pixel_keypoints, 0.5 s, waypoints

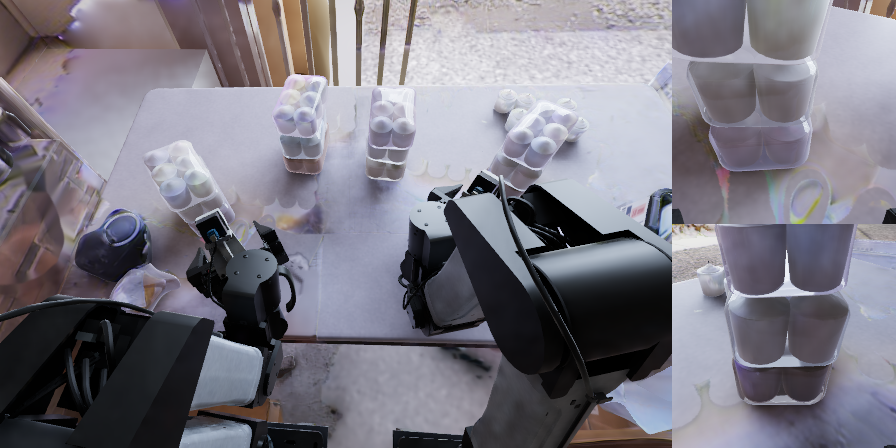R 246 -32 581, 68 -55 49, 73 58 -37, 92. L -173 28 565, -45 -57 69, 87 -46 19, 93. Camera 560, -4 -48 -88

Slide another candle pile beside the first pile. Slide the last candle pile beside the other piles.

R608537494615449500676506499 L414603503421505507356559494
